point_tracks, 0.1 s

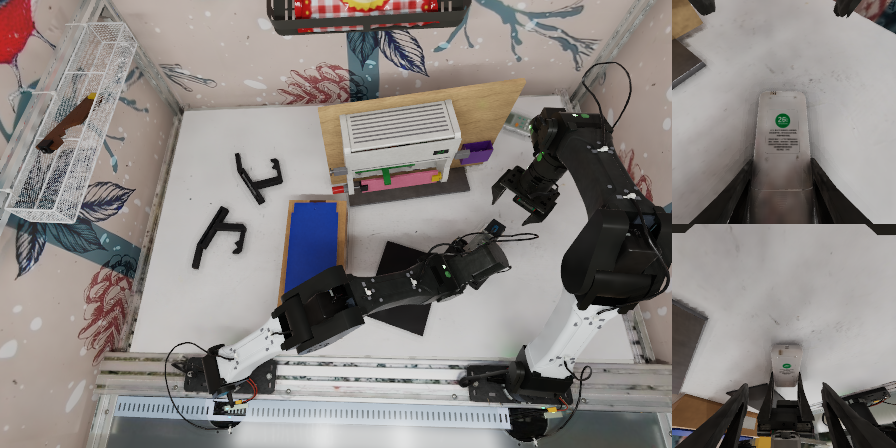R 388 -29 812, -7 52 85, 71 63 -32, 72. L 327 71 856, 55 -20 81, 72 60 -34, 55. Camera 853, -8 -39 -92
0: (539.8, 177.1, 0.710)
1: (492.8, 198.6, 0.827)
2: (528.5, 224.0, 0.797)
10: (461.3, 269.7, 0.759)
11: (489.0, 264.6, 0.843)
12: (461.9, 244.5, 0.869)

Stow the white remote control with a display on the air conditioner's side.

0: (539.8, 177.1, 0.710)
1: (492.9, 198.6, 0.827)
2: (528.5, 223.9, 0.797)
10: (460.5, 269.7, 0.759)
11: (480.9, 258.7, 0.850)
12: (468.5, 249.7, 0.862)
